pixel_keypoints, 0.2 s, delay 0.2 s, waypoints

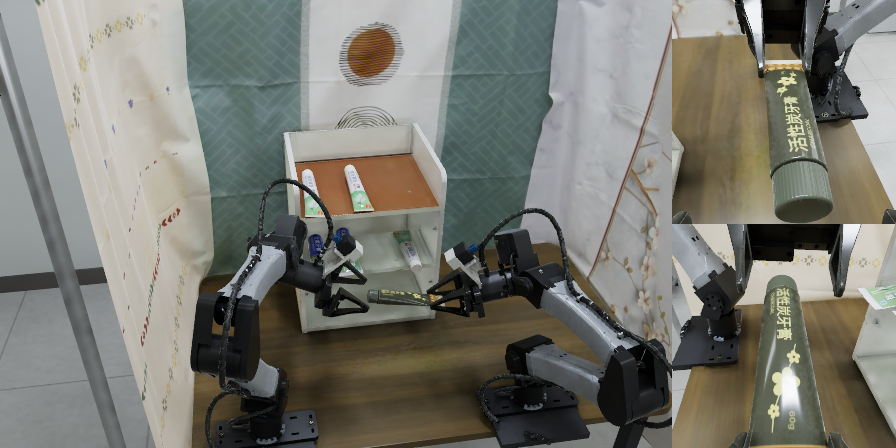R 197 150 1300, -96 23 12, -3 -56 83, 39. L 51 138 1291, 93 32 20, 0 53 -85, 87. Camera 1061, -1 -83 -55

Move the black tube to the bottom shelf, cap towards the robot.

R648592500589612519588602494 L478576502536630501532576504
